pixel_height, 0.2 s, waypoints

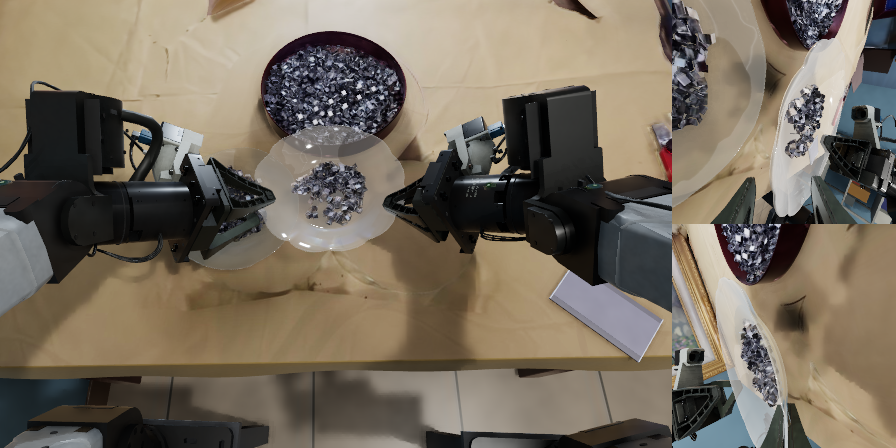R 59 459 228, -73 61 31, 54 79 -27, 4. L -98 443 216, 74 60 32, 52 -80 31, 40. Camera 548, -2 91 40, 100 2 0

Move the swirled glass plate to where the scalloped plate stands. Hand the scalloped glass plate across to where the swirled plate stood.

R412198094503499502496 L233192133504497509489
